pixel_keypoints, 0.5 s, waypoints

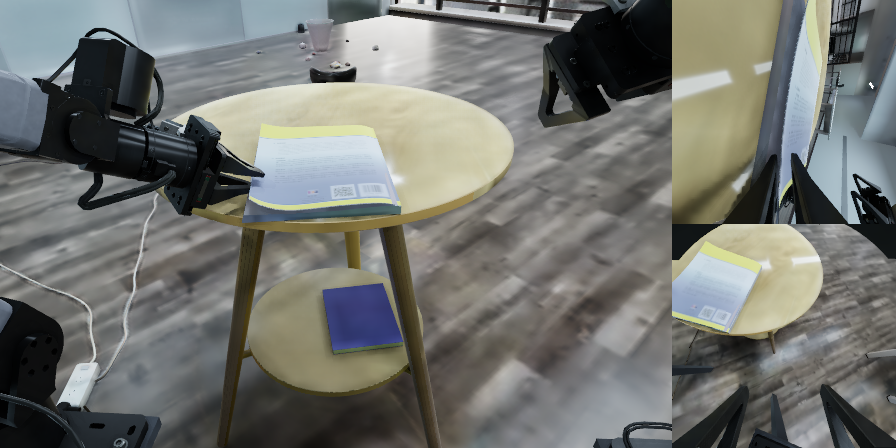R 226 -112 425, -8 28 96, 93 -32 17, 78. L -108 -58 598, 73 13 67, 42 -86 -29, 17. Camera 290, -3 -85 -52

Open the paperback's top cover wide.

R796238457652353486741302472 L336366489432379489426399486
